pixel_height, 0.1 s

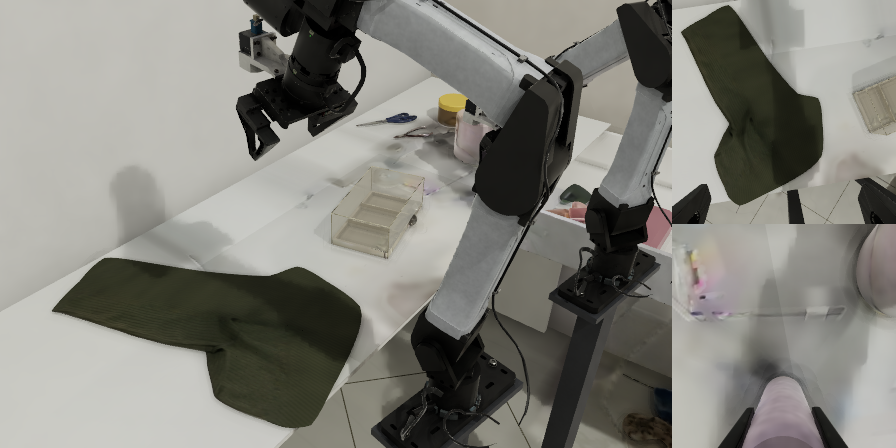R 306 620 1128, -30 88 35, 76 0 65, 37. L -66 368 746, -31 88 35, 74 0 67, 95. Camera 687, 0 56 83, 100 0 0

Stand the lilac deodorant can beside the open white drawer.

R487166066502499502489
